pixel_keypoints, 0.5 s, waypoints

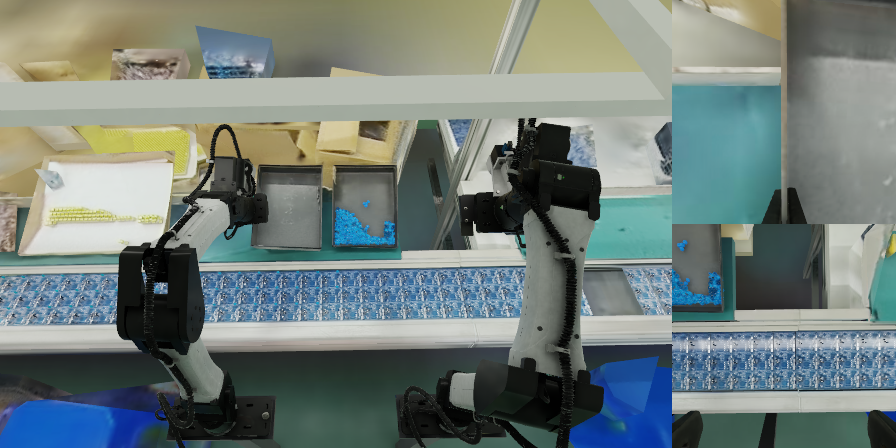R 277 -6 709, 1 15 99, 100 -1 -1, 94. L -195 -32 963, 13 1 99, 99 -6 -13, 2. Camera 866, -1 -57 -82

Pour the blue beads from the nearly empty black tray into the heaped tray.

R682476500 L404478498426479498421479497
